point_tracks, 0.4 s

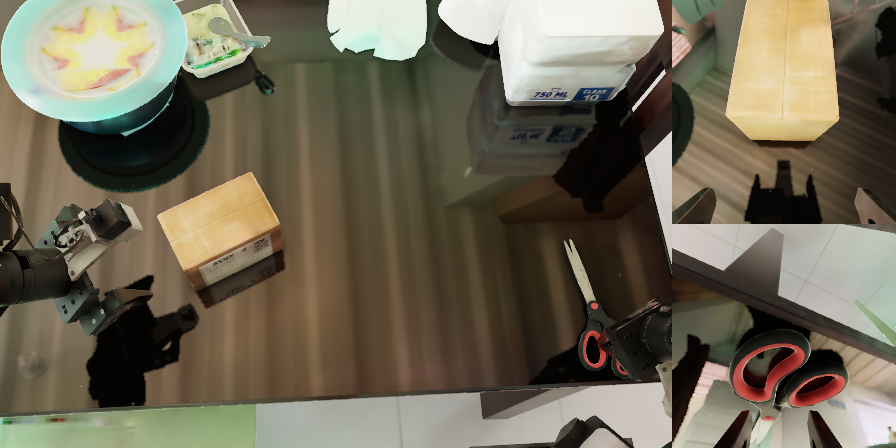R 368 147 840, -14 17 98, -88 43 -20, 38. L -257 50 793, 58 -5 81, 52 79 -32, 92. Camera 858, 4 -39 -92
0: (679.8, 336.7, 0.723)
1: (636.7, 326.4, 0.846)
2: (601.1, 347.4, 0.834)
10: (31.5, 275.8, 0.695)
11: (145.1, 302.7, 0.775)
12: (107.6, 228.3, 0.811)

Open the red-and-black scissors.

0: (675.6, 340.7, 0.729)
1: (633.2, 330.4, 0.852)
2: (597.9, 351.0, 0.840)
10: (31.6, 276.0, 0.695)
11: (145.1, 303.0, 0.775)
12: (107.6, 228.5, 0.811)
